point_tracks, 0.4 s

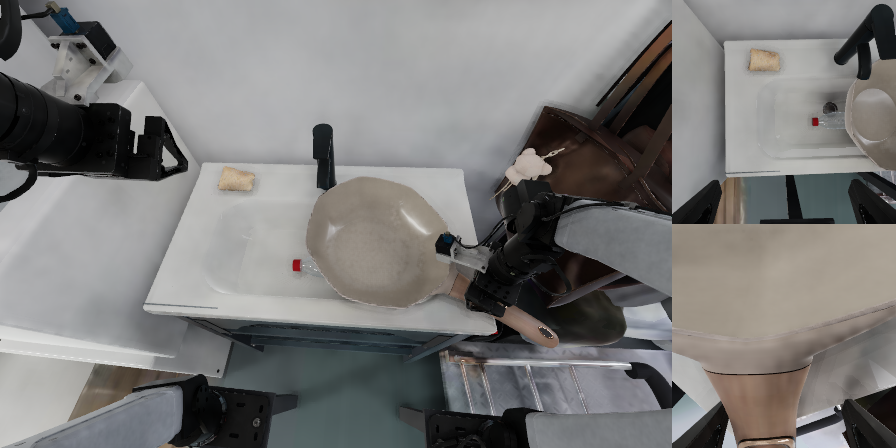R 282 127 539, -3 55 83, 57 -68 47, 82. L -239 -76 340, 10 5 99, 99 6 -10, 95. Camera 560, -4 -52 -85
0: (513.6, 262.3, 0.439)
1: (470.2, 310.1, 0.515)
2: (487.0, 269.1, 0.563)
10: (25.0, 121.8, 0.221)
11: (186.7, 164.4, 0.334)
12: (101.5, 161.4, 0.346)

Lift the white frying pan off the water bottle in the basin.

0: (511.5, 266.6, 0.440)
1: (472.8, 307.4, 0.522)
2: (482.2, 282.6, 0.553)
